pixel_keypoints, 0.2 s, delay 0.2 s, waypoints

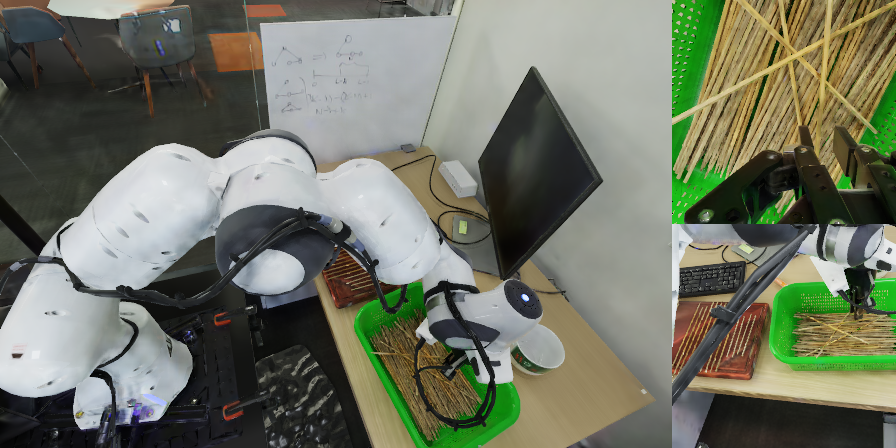R 268 340 787, -11 64 76, 68 -51 53, 24. Camera 875, 6 -67 -74

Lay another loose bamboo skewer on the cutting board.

R631683503606721500616697505
